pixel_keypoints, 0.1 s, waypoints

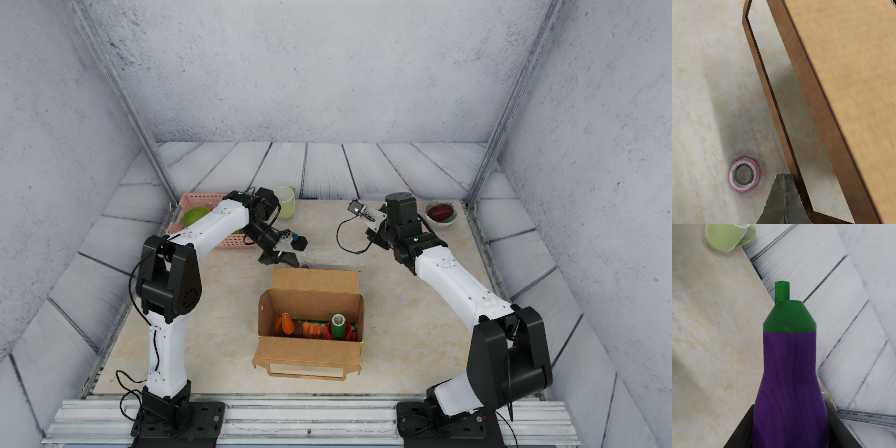R 111 -14 851, -21 -28 94, 52 -84 -13, 41. L -114 113 880, 60 66 45, -37 73 -58, 0. Camera 875, 1 -66 -75

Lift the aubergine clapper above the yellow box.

R558512500536504500546480501 L426508481456558473459549474
